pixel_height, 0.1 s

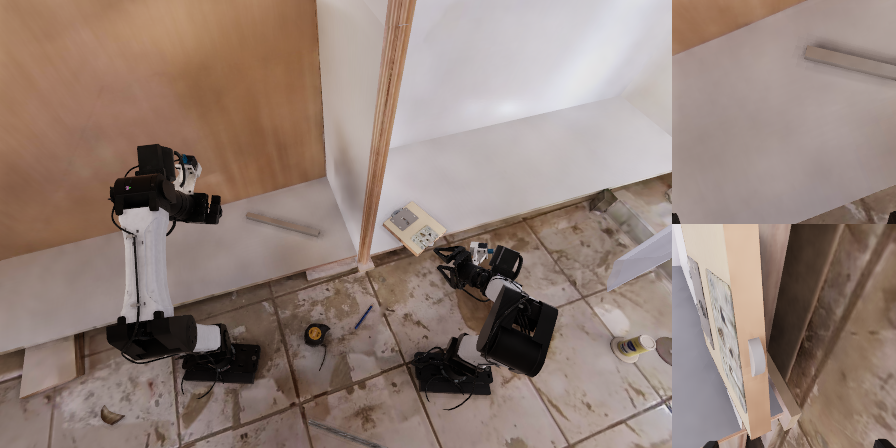R 318 902 461, -58 48 66, 31 88 -37, 69. L -324 676 471, 4 89 46, 100 -1 -6, 95. Camera 992, 1 84 54, 100 -1 0

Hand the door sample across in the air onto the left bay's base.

R443250111517502503499 L200212316500500500501
